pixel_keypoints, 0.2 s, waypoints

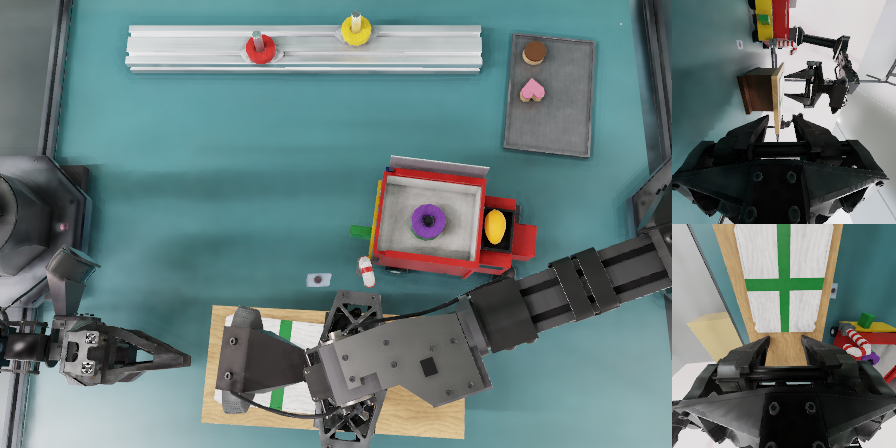R 19 162 664, 5 23 97, 10 -97 23, 53. L -180 151 681, 100 5 1, 2 -23 -97, 39. Camera 796, -4 -23 -97

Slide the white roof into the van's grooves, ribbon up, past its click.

R514721500514768501520673499 L247693512343701509356702502
